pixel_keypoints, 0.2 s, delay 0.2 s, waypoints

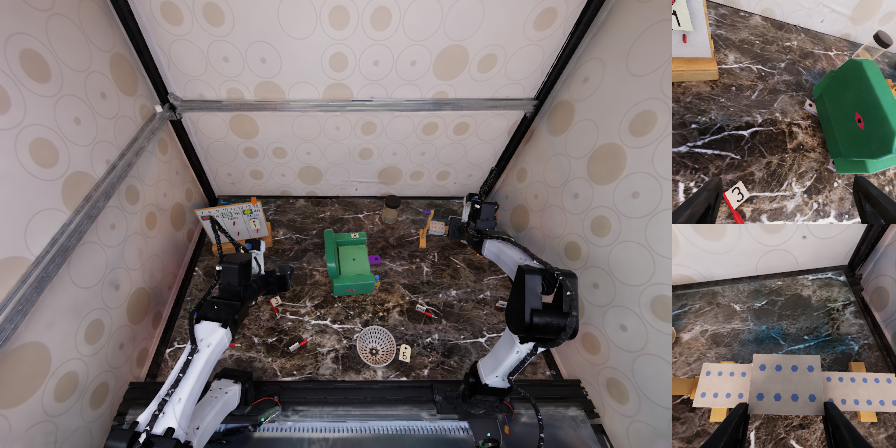R 422 8 974, 13 -15 98, 99 13 -11, 51. L -172 136 806, 30 -19 93, 94 -13 -33, 95. Camera 884, 1 -64 -77

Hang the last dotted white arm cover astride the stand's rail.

R633514503613503502631507504 L415597500
